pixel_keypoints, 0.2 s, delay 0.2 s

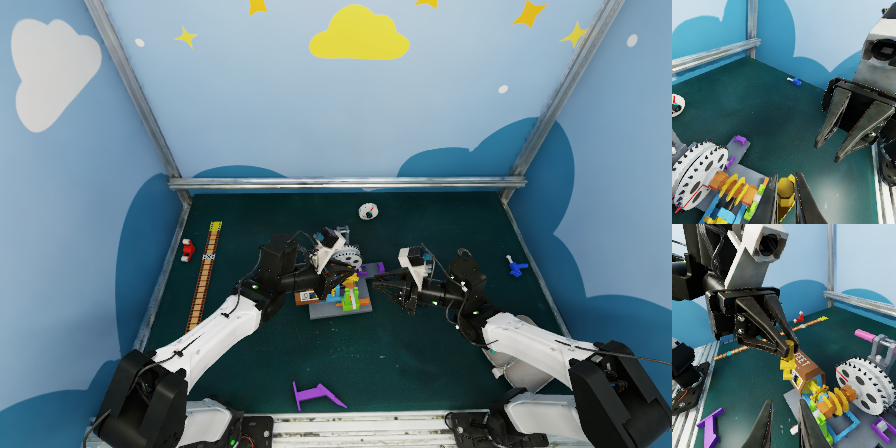R 98 132 773, -96 -15 25, 29 -59 75, 20. L 27 105 781, 86 -7 50, 46 53 -71, 12. Camera 906, 2 -63 -78

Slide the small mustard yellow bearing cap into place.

R597605504542601503545579510 L464579500514571505509563495
